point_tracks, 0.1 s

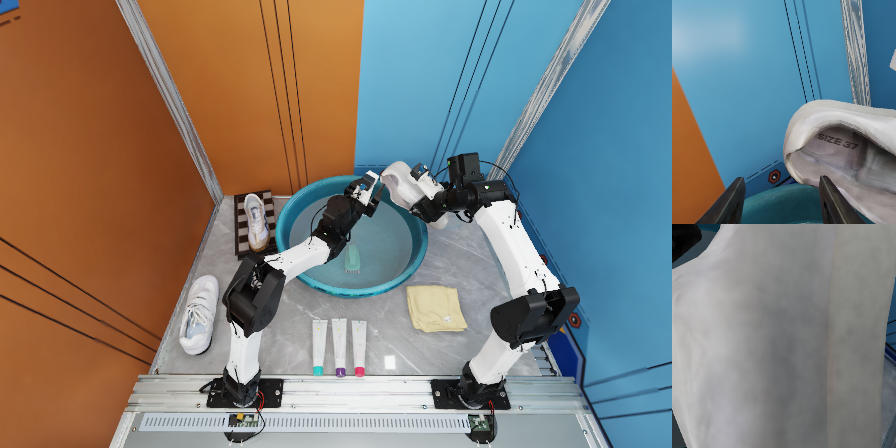R 249 -57 813, -32 1 95, 75 -60 26, 65. L 114 -123 817, 58 -73 36, 81 56 -16, 51. Camera 882, 0 -64 -77
0: (449.3, 200.8, 0.699)
1: (410.7, 213.1, 0.802)
2: (430.1, 196.3, 0.824)
10: (351.8, 211.6, 0.773)
11: (384.5, 189.2, 0.811)
12: (364.5, 176.2, 0.822)

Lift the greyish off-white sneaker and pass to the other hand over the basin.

0: (449.1, 200.3, 0.703)
1: (415.5, 208.9, 0.811)
2: (425.9, 200.0, 0.823)
10: (351.9, 211.5, 0.773)
11: (384.4, 189.0, 0.811)
12: (364.8, 176.2, 0.822)
